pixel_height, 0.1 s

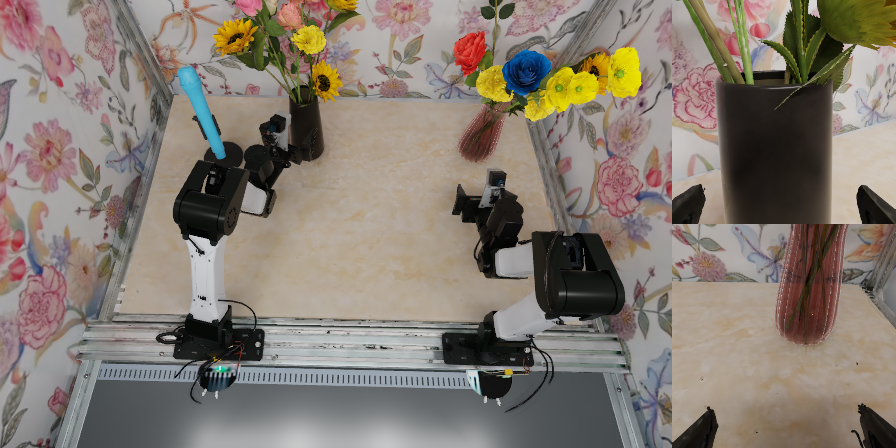R 370 818 527, 6 28 96, 100 -4 -5, 93. L -92 761 685, 44 -10 89, 90 1 -45, 93. Camera 907, 1 89 46, 100 -1 0

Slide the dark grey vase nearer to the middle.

L300122137496498500500
